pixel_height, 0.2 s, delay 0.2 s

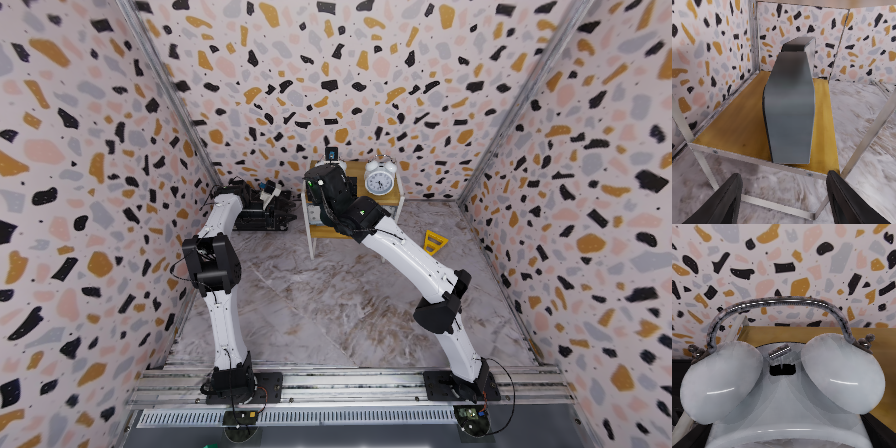R -6 414 506, -3 28 96, 100 -1 3, 81. L -141 573 536, 97 18 15, 17 -9 -98, 64. Camera 791, 1 77 64, 100 -2 0

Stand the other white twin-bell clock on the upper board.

R333176395505498506481 L292211218500500500501
